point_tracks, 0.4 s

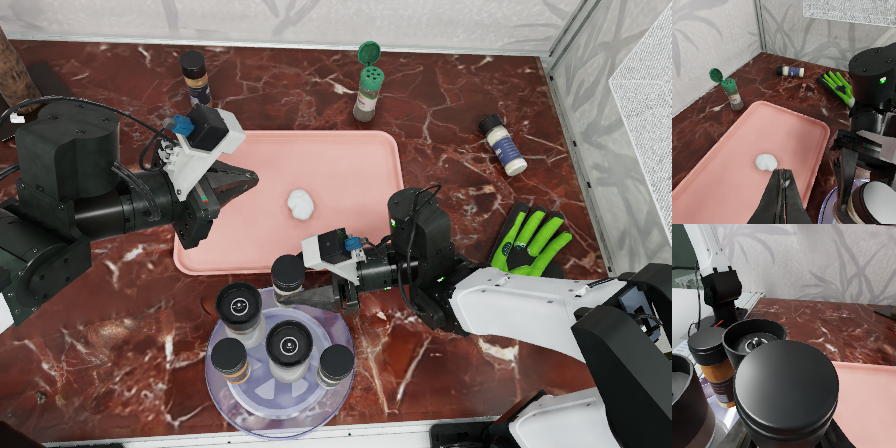R -65 76 610, -98 17 3, -15 -91 39, 37. L -102 -50 538, 76 -23 61, 50 80 -33, 0. Camera 711, 10 -44 -89
0: (377.8, 267.5, 0.606)
1: (287.9, 305.0, 0.599)
2: (283.3, 262.2, 0.621)
10: (139.1, 201.2, 0.465)
11: (250.2, 187.1, 0.535)
12: (242.4, 173.5, 0.542)

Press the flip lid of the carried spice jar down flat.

0: (372.7, 272.4, 0.619)
1: (283.3, 295.9, 0.619)
2: (281.8, 281.4, 0.628)
10: (144.2, 207.6, 0.485)
11: (251.5, 197.7, 0.554)
12: (244.6, 184.4, 0.561)
